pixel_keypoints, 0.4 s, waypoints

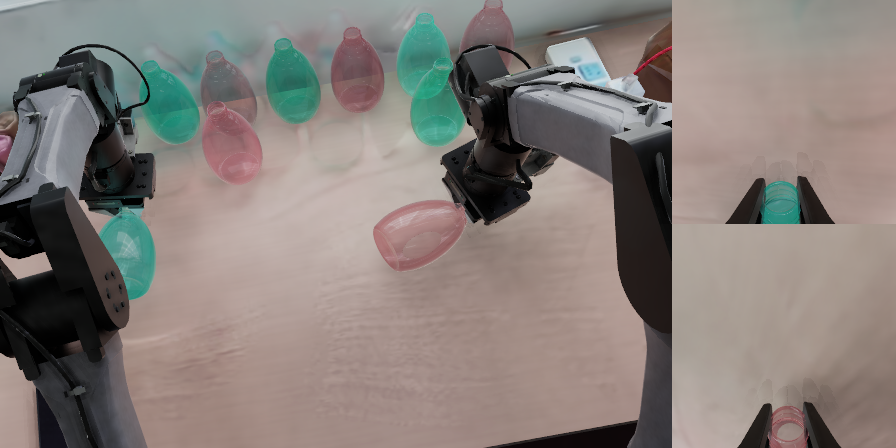R 180 -21 793, -2 40 92, 50 80 -34, 24. L -296 -22 838, -8 47 88, 99 -5 12, 24. Camera 706, -11 -51 -85

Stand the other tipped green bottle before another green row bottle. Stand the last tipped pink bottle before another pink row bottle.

R655410500625461498640491502 L275411506308483503284484505
